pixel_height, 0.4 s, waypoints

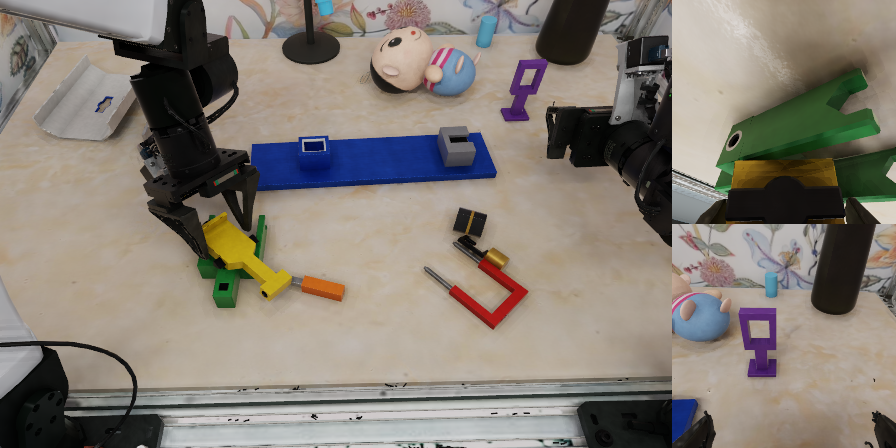R 332 379 498, -1 26 96, 100 -3 2, 93. L -137 429 335, 21 91 -36, 62 16 77, 64. Camera 481, 0 77 63, 100 1 0

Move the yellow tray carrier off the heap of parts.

L223235052500500500464
